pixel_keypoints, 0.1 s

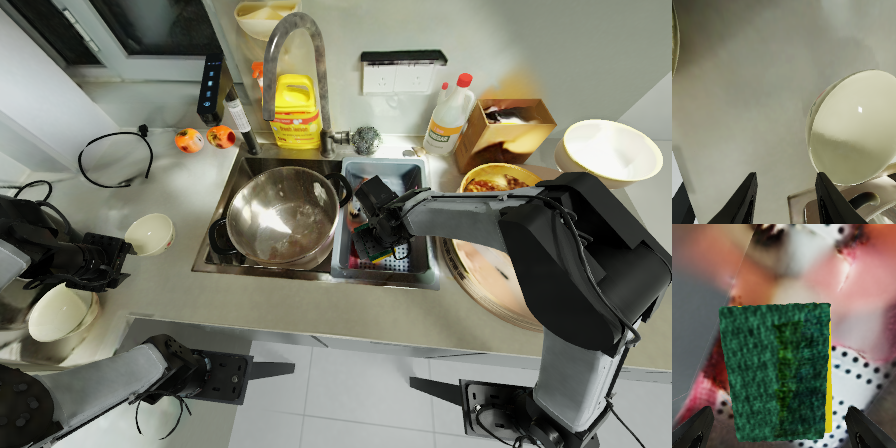R 112 51 669, -3 29 96, 94 -33 12, 95. L -454 86 547, -11 19 98, 18 -96 21, 44. Camera 578, -5 -49 -87

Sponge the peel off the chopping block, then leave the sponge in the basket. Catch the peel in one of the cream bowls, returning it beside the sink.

R550512529521538525559519524 L252540543300523534290570532
